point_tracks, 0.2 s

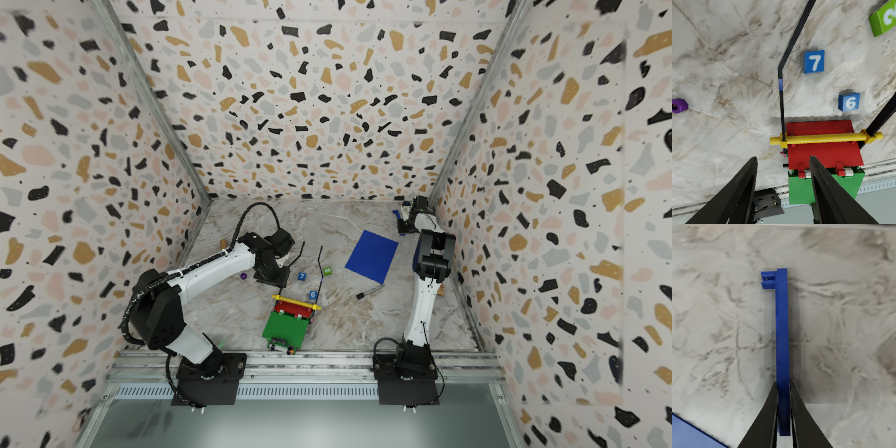R 317 23 1117, -7 18 98, 100 -2 8, 12. L -203 206 817, 2 59 80, 97 19 -17, 53. Camera 872, 4 -64 -76
0: (412.5, 224.2, 0.999)
1: (399.4, 228.9, 1.116)
2: (405.9, 228.7, 1.118)
10: (268.9, 267.8, 0.720)
11: (287.4, 285.6, 0.810)
12: (268.0, 280.6, 0.823)

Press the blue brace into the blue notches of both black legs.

0: (414.2, 219.8, 0.976)
1: (401.8, 224.9, 1.093)
2: (406.0, 224.8, 1.095)
10: (267.3, 265.7, 0.722)
11: (287.6, 287.1, 0.800)
12: (269.2, 280.5, 0.824)
